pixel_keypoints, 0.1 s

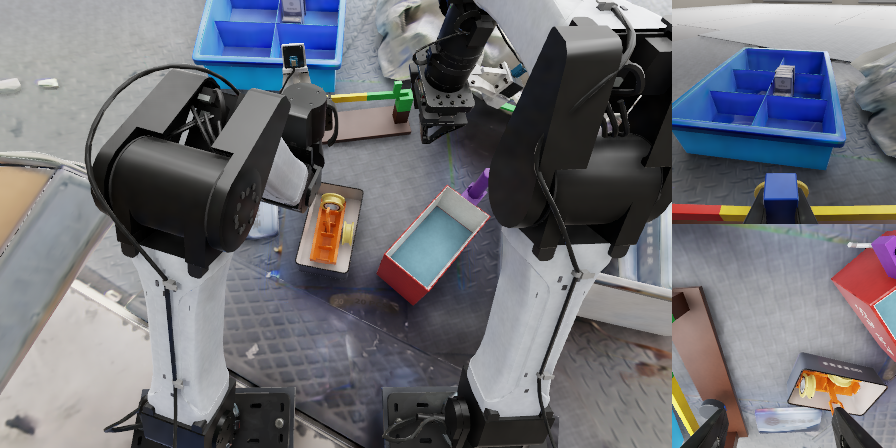R 140 -164 570, -9 40 91, 8 92 -39, 66. L -67 -245 638, -12 -81 57, 99 -10 6, 16. Camera 659, 0 -39 -92

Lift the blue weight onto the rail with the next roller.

R617253500583316498593377502 L468349468468277465457279467
